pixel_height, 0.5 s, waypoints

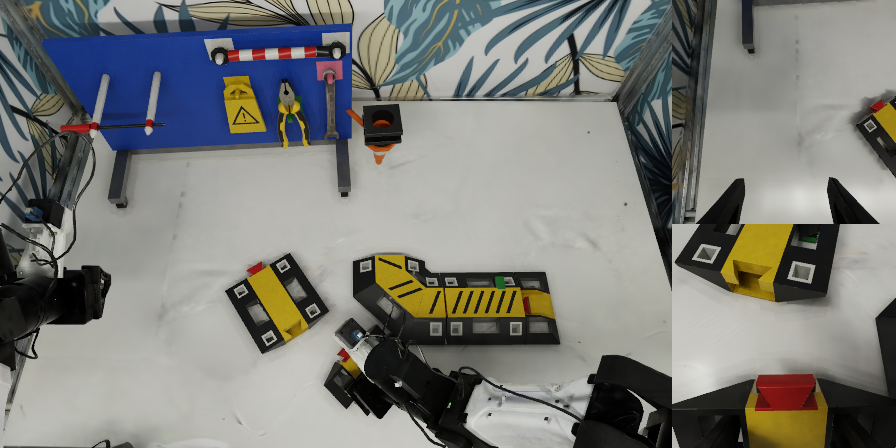R 17 843 200, -52 72 46, 67 1 75, 64. L -358 643 264, 1 82 57, 100 0 -1, 58. Camera 861, -2 88 48, 100 2 0

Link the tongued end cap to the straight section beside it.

R359363018500500500476 L082281218500500500501
